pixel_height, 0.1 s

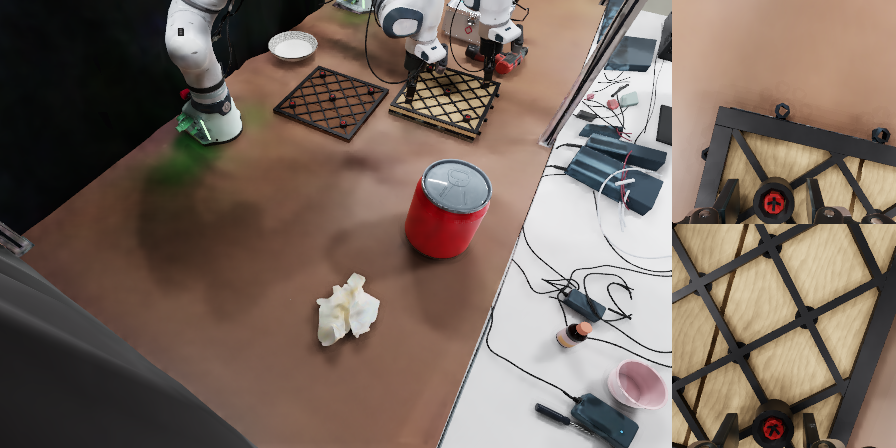R 257 801 1091, -1 100 0, -18 0 -98, 42. L 550 797 1172, 20 98 -6, -26 0 -96, 43. Camera 859, 0 83 56, 100 0 0

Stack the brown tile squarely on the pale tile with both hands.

R410095068499502498504 L485079070501504501502
